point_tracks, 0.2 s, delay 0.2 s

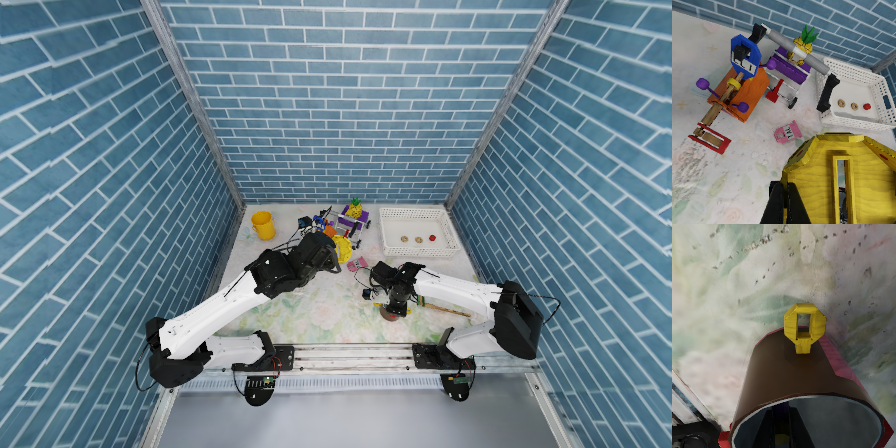R 210 308 796, 4 65 76, 26 -74 62, 12. L -37 83 659, 25 -16 95, 93 -22 -28, 4. Camera 864, 1 -65 -76
0: (399.5, 295.3, 0.705)
1: (393.1, 312.7, 0.787)
2: (394.0, 304.2, 0.806)
10: (308.9, 264.7, 0.545)
11: (327.3, 250.6, 0.656)
12: (320.1, 252.0, 0.663)

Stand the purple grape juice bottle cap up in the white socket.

0: (401.6, 291.2, 0.689)
1: (394.5, 311.1, 0.767)
2: (395.7, 299.6, 0.793)
10: (308.9, 264.8, 0.545)
11: (326.7, 250.7, 0.657)
12: (320.7, 251.9, 0.662)
